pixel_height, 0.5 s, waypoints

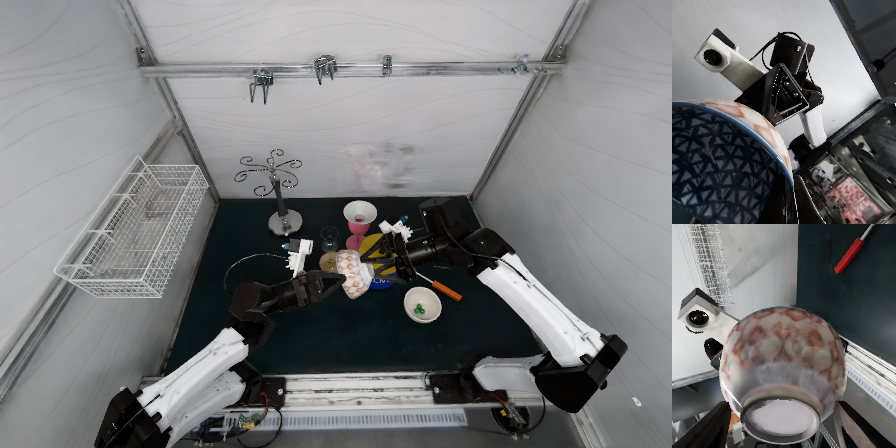R 81 542 326, -91 41 -7, 41 91 1, 74. L 8 529 287, 94 -30 15, -16 -79 -59, 5. Camera 888, 0 77 64, 100 0 0

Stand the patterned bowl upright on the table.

R393259355498501498501 L341279355499500500495
